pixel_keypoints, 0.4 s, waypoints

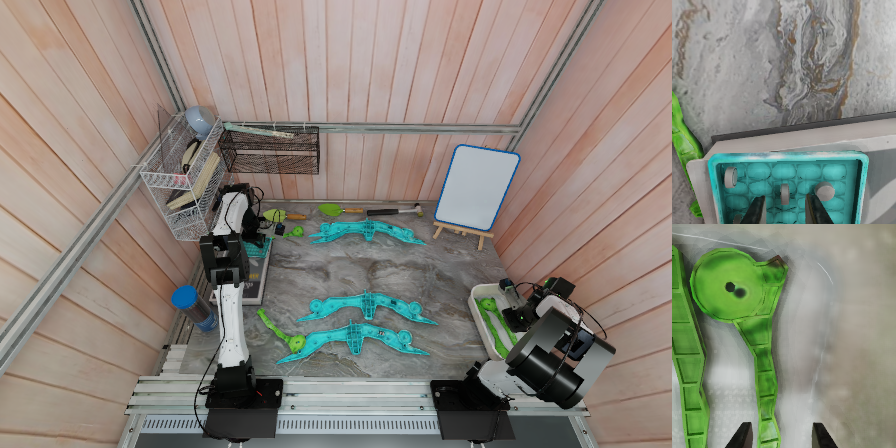R 552 299 848, 16 42 89, 96 -28 -4, 30. L -274 70 1005, 16 67 73, -12 75 -66, 22. Camera 886, 1 -65 -76

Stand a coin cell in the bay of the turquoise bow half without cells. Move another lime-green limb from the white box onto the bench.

R688642527664652522676648523 L415497504427534508429524500
